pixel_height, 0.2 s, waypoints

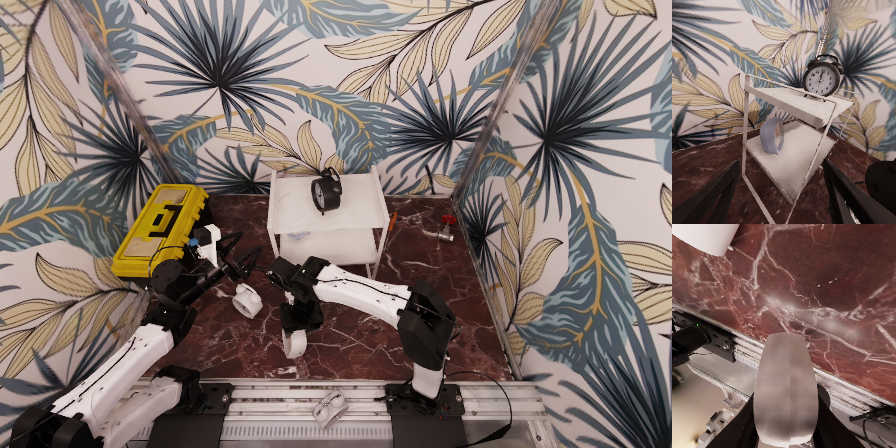R -100 761 240, -27 93 -25, 91 33 24, 39. L -221 595 409, 66 -5 75, 73 -19 -66, 83. Camera 889, 1 78 62, 100 -1 0

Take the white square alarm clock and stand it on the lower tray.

R298330143494518503480 L250258272491496514501
